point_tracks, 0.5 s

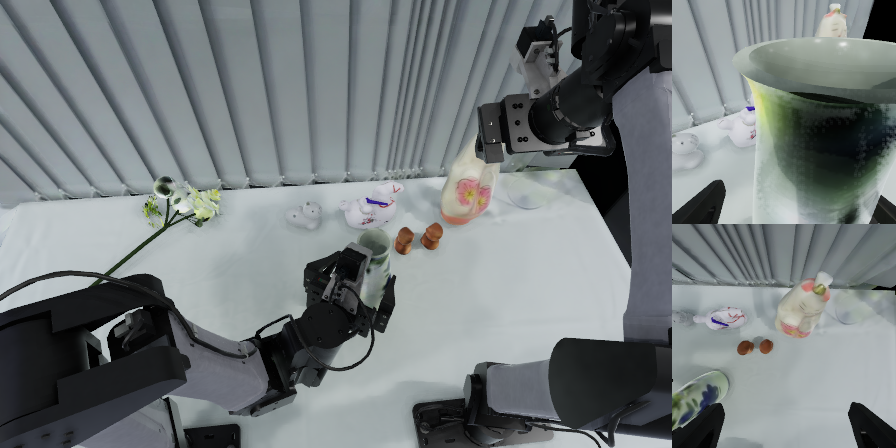R 235 -103 541, -4 11 99, 99 -9 5, 92. L 43 72 651, 46 -61 65, 88 39 -26, 92. Camera 688, 0 -57 -82
0: (571.9, 108.8, 0.422)
1: (474.3, 148.2, 0.538)
2: (557.9, 141.3, 0.543)
10: (327.4, 329.0, 0.573)
11: (396.3, 285.3, 0.637)
12: (332.1, 255.5, 0.666)

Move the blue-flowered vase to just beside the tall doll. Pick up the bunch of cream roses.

0: (571.9, 108.8, 0.421)
1: (474.3, 148.2, 0.538)
2: (557.9, 141.3, 0.543)
10: (304.7, 360.6, 0.533)
11: (381.8, 311.9, 0.595)
12: (314.9, 278.1, 0.626)
